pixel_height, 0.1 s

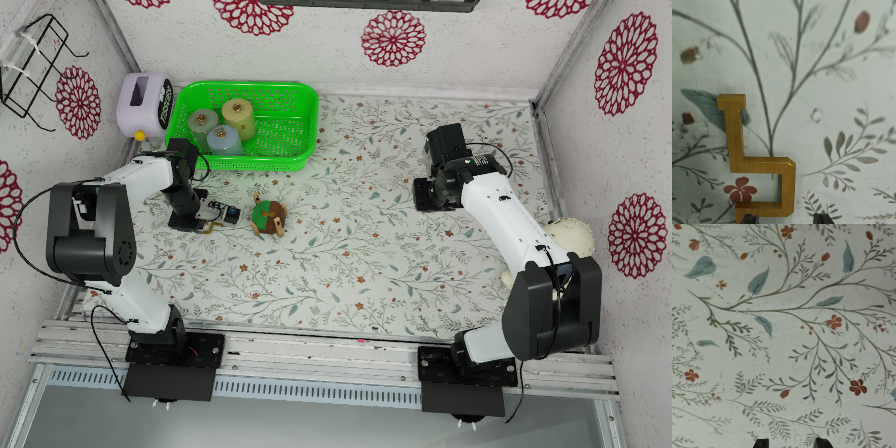R 201 761 472, -5 92 38, 100 1 10, 22. L -327 878 471, 0 100 1, -11 1 -99, 28. Camera 912, 0 88 48, 100 0 0

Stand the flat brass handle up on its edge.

R429200151500500500499 L201228021499500500501
